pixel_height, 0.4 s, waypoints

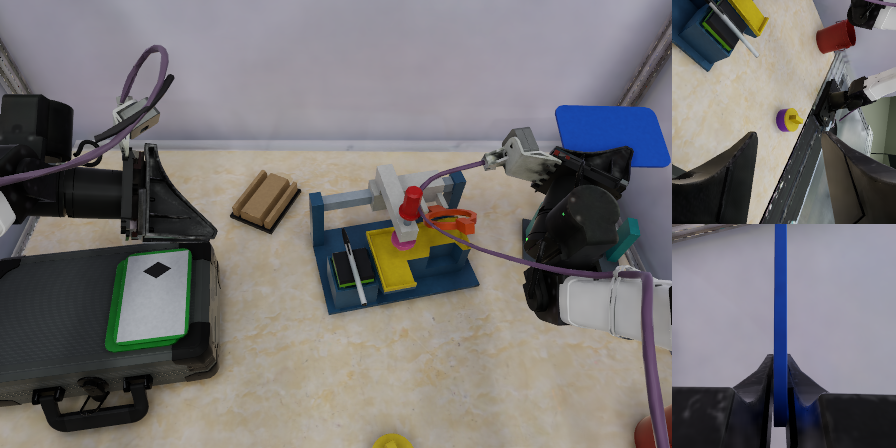R 401 452 474, 50 -19 84, 4 -97 -25, 4. L -154 458 341, 92 33 22, 40 -80 -45, 47. Camera 719, 1 79 61, 100 -2 0

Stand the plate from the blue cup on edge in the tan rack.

R545113319478481504496 L229182269443486479486
